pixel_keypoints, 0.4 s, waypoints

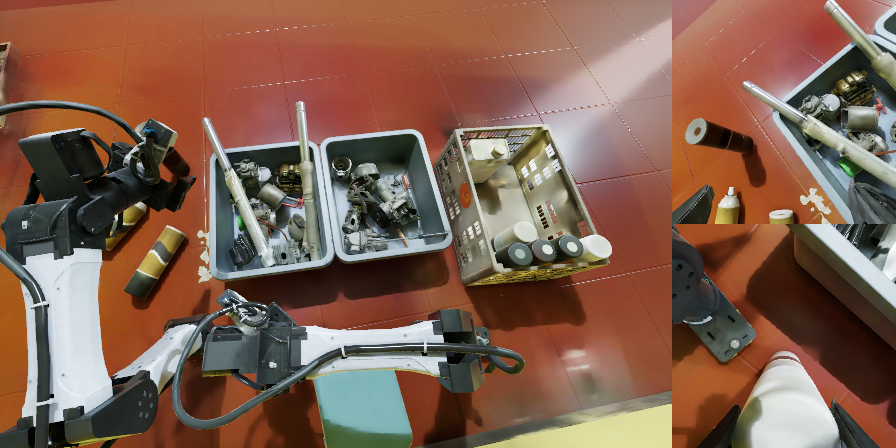R -154 216 619, -32 7 95, 66 -70 27, 57. L -325 -110 564, 14 -47 87, 83 53 15, 88. Camera 818, 2 -37 -93

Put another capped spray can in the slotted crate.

R432676379414657404429635391 L282442571355434551306391562
